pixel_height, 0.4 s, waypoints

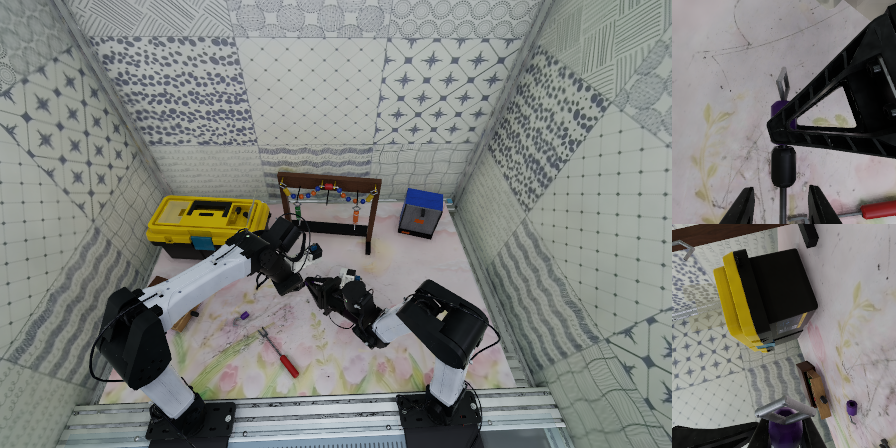R -61 757 407, -77 20 61, 2 96 -29, 16. L -103 725 391, 28 94 18, 52 1 -85, 34. Camera 876, 1 77 64, 100 -2 0

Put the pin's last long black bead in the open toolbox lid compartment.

R311283119500500500485 L299285129500501498501
